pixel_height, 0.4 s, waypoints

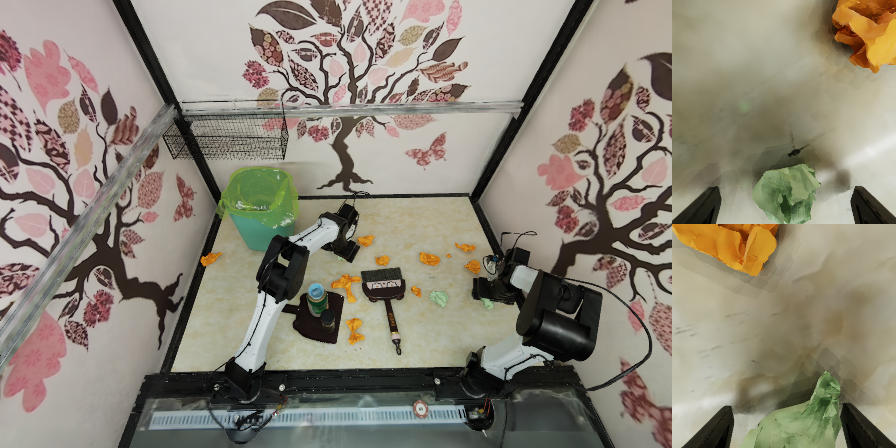R 492 868 392, 8 97 23, 98 -3 -20, 70. L 10 867 564, 11 97 20, 85 1 -52, 82. Camera 888, -1 77 63, 100 1 0

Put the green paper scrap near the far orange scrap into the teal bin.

R482296016500497503501 L342254012499499499501
